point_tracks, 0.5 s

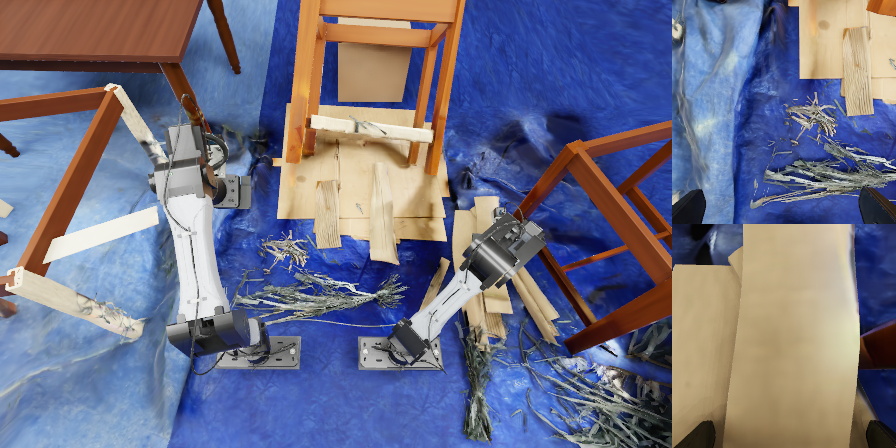R 481 53 1156, 13 -15 98, 99 2 -13, 92. L -244 -63 818, 0 3 100, 100 0 0, 92. Camera 1079, 0 -49 -87
0: (502.3, 249.6, 1.039)
1: (471.7, 240.7, 1.163)
2: (509.2, 241.6, 1.149)
10: (206.6, 188.9, 0.698)
11: (250.9, 195.4, 0.818)
12: (199.9, 195.6, 0.818)

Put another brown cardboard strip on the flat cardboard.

0: (502.5, 249.3, 1.042)
1: (472.4, 240.1, 1.166)
2: (508.8, 241.3, 1.153)
10: (206.6, 188.9, 0.698)
11: (250.9, 195.3, 0.818)
12: (199.9, 195.5, 0.818)
